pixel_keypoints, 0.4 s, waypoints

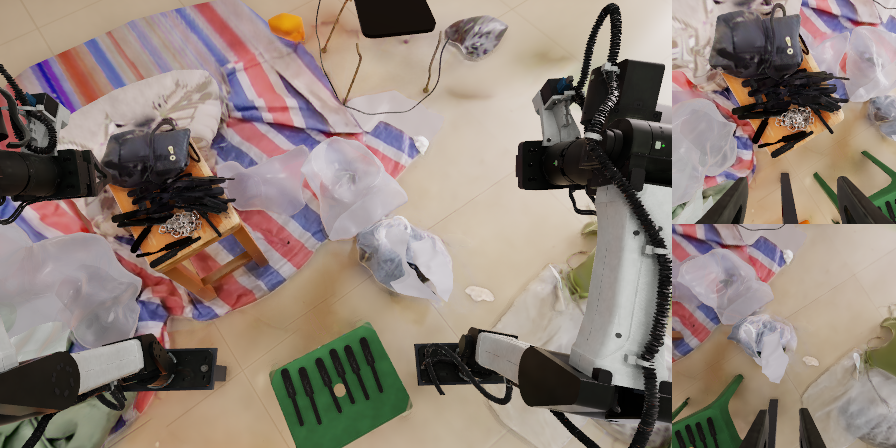R 303 -90 606, 0 -10 100, 100 -4 -1, 20. L -403 -73 621, 4 -7 100, 99 -9 -5, 59. Camera 837, -1 -38 -92

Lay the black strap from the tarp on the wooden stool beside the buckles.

R737408500679416500701415500 L180429467271429475219431472
